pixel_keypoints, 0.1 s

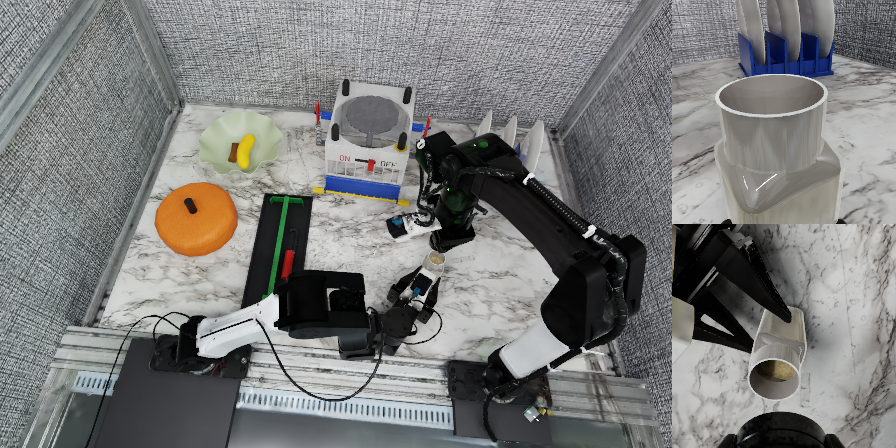R 210 32 798, 1 54 84, -15 -83 54, 40. L 208 120 898, 58 -68 45, 81 51 -28, 44. Camera 871, 1 -51 -86

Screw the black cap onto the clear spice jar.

R625475484610530503606517476 L564640500594582507587575493
